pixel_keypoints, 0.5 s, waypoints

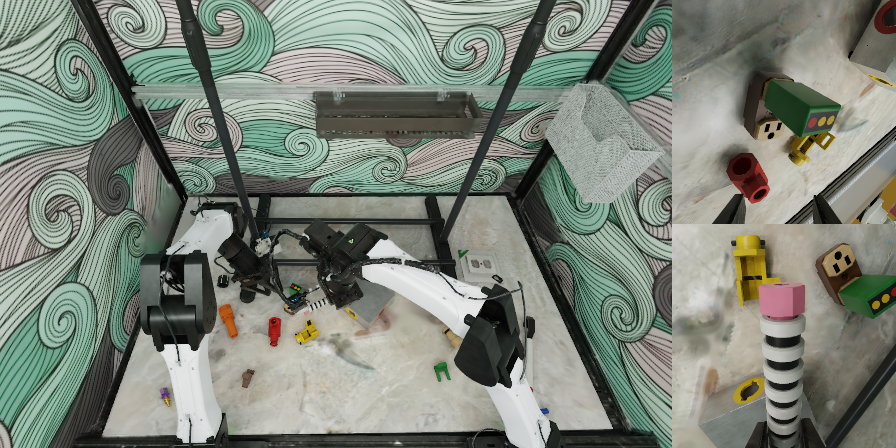R -7 166 774, -16 52 84, -46 -79 40, 17. L -158 165 831, 52 72 46, 81 -26 -52, 38. Camera 844, 1 -63 -78

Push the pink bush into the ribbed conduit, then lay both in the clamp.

R497590563499630550495619544 L406549499447595497428601501
